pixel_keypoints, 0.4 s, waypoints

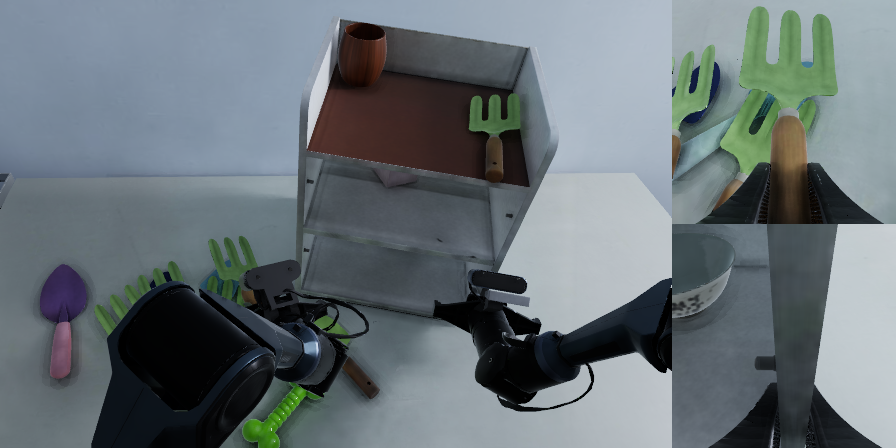R 243 123 839, 12 -32 94, 98 17 -6, 11. L -122 130 763, -48 -11 87, 87 -18 46, 21. Camera 728, 8 -70 -71

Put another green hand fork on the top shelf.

R655663500636606500648609500 L455656493432617489419623502
